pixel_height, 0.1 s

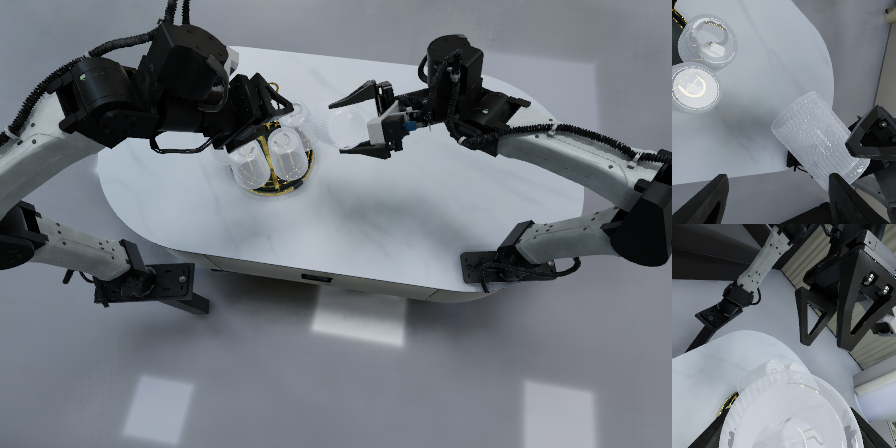R 0 540 364, -97 16 -16, -22 -69 69, 69. L -109 521 370, 60 69 40, 72 -68 11, 67. Camera 854, -1 94 35, 100 2 0

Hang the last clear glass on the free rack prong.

R344118309481494491493 L261123304510488528487
